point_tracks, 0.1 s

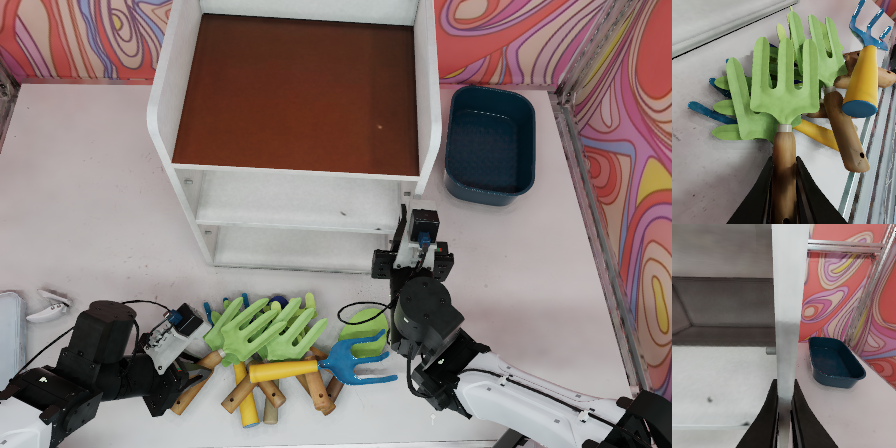R 103 -14 751, 4 -87 50, 100 6 2, 12. L -207 219 809, 62 12 78, 59 59 -56, 22. Camera 867, 5 -46 -89
0: (411.8, 293.2, 0.691)
1: (397.7, 213.1, 0.750)
2: (420.3, 214.3, 0.751)
10: (125.8, 376.5, 0.715)
11: (205.3, 379.2, 0.797)
12: (193.0, 358.6, 0.820)

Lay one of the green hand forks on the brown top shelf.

0: (411.8, 293.2, 0.691)
1: (399.2, 213.1, 0.751)
2: (418.8, 214.2, 0.751)
10: (120.8, 375.2, 0.699)
11: (201.6, 377.6, 0.782)
12: (190.3, 358.7, 0.803)
